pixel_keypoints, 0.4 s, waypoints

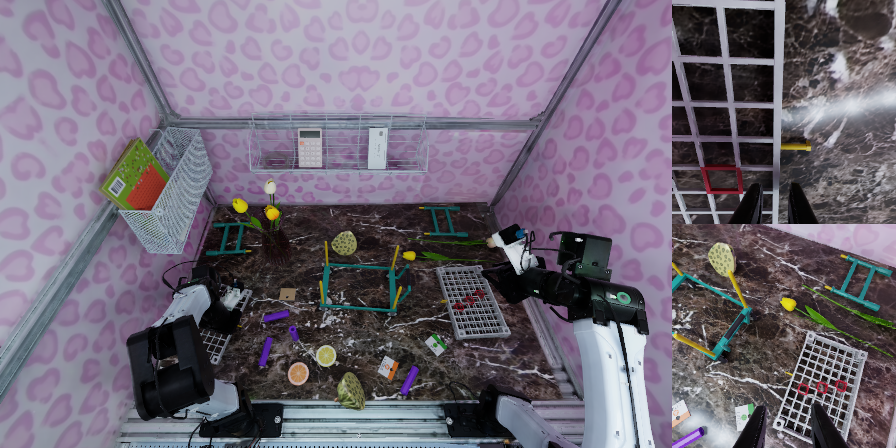R 356 108 660, -30 -5 95, 91 -33 26, 28. L -315 309 856, 3 63 78, 97 17 -17, 18. Camera 886, -1 -63 -77

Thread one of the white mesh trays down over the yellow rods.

R707590500646578499664564501 L381632511402660506388655508
